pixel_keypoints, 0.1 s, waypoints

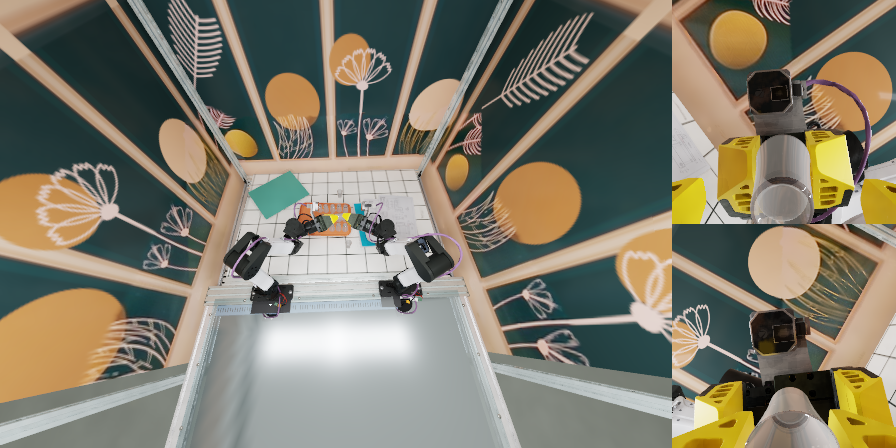R 39 -35 825, -91 -41 0, 0 -1 100, 31. L -3 -29 825, 93 -37 -4, 0 10 -100, 69. Camera 946, -2 -49 -87

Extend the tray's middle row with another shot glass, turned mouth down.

R534505502509488510509489494 L474505500499490526499489476
